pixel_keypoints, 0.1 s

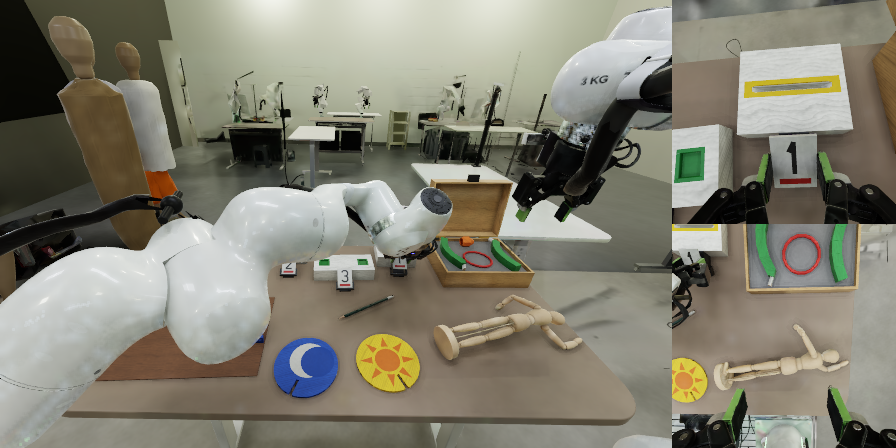R 432 -11 573, -1 79 61, 100 0 1, 76. L 203 112 860, 0 46 89, 100 3 -1, 43. Camera 555, 1 -89 -46

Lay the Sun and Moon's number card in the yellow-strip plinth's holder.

R733415500679492500726492500 L571537520566558518559558518
